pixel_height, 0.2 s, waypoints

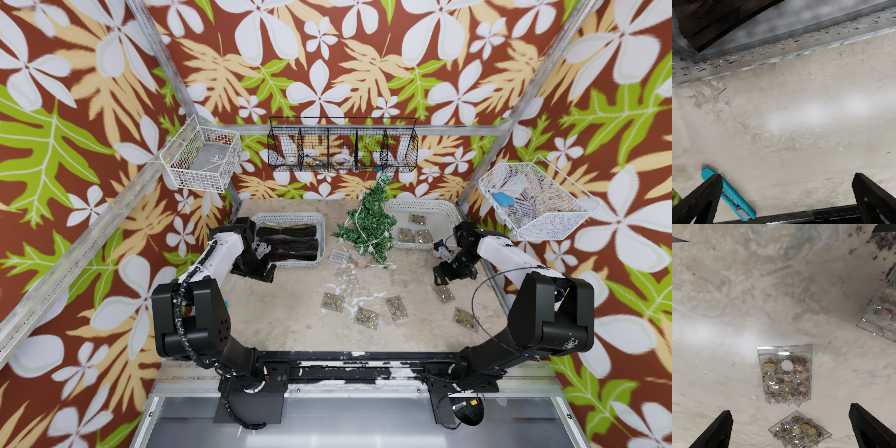R 404 726 334, -1 100 -1, 95 1 31, 86. L -272 702 331, -1 100 -1, 97 0 -25, 90. Camera 800, 0 78 63, 100 0 0

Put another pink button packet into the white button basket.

R450283079499497500501 L258277098500500500501
